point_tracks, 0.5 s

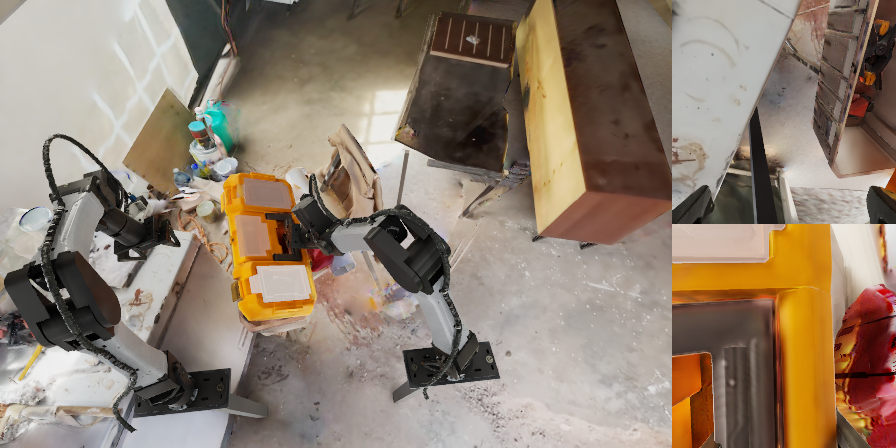R -119 37 1029, -54 5 84, 84 5 53, 52. L -431 64 881, 24 46 85, 93 -36 -7, 90. Camera 916, -2 -50 -87
0: (314.8, 236.0, 0.928)
1: (282.7, 236.6, 1.010)
2: (305.5, 237.4, 1.048)
10: (123.0, 228.0, 0.779)
11: (179.9, 242.1, 0.877)
12: (139.8, 258.0, 0.885)

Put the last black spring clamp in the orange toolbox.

0: (294.9, 239.7, 0.920)
1: (285.5, 239.8, 1.034)
2: (296.3, 237.8, 1.040)
10: (120.3, 227.4, 0.765)
11: (179.4, 240.7, 0.862)
12: (139.6, 256.5, 0.874)
